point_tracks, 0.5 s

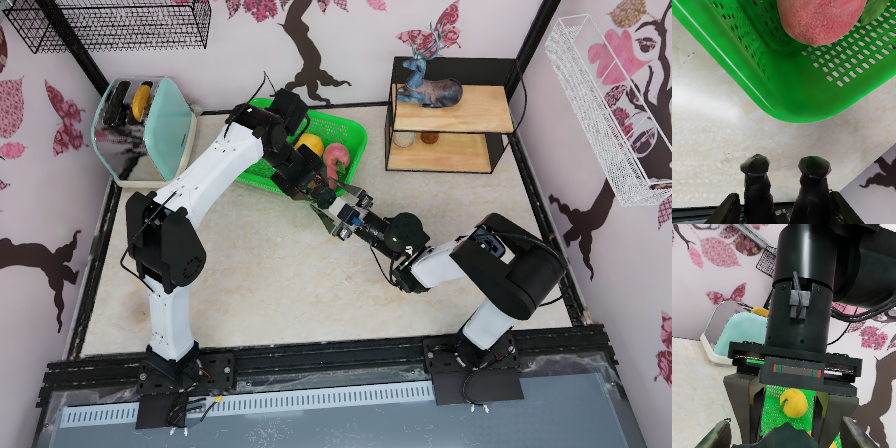R -22 -59 790, -81 -58 12, 57 -81 -10, 64. L -46 -80 859, 44 39 81, 69 -72 -3, 50. Camera 882, -1 -48 -88
0: (373.3, 229.5, 0.776)
1: (313.4, 212.2, 0.794)
2: (336.9, 178.1, 0.786)
10: (285.8, 159.4, 0.762)
11: (326.2, 176.5, 0.858)
12: (304.4, 199.4, 0.860)

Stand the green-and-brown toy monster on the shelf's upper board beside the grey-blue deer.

0: (373.0, 230.0, 0.776)
1: (319.2, 204.0, 0.793)
2: (330.8, 187.3, 0.789)
10: (285.4, 159.1, 0.762)
11: (319.1, 183.4, 0.859)
12: (310.5, 192.4, 0.859)
